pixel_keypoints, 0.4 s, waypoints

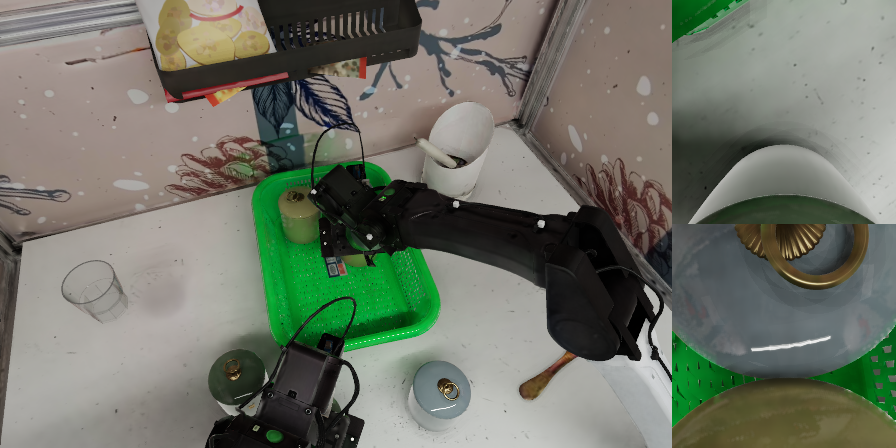R 41 23 815, -5 8 100, 99 -10 5, 86. L -29 272 617, 14 29 95, 93 29 -22, 80. Camera 717, 0 -61 -79

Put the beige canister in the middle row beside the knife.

R530513500495523500549514500 L460815501508813503451777498
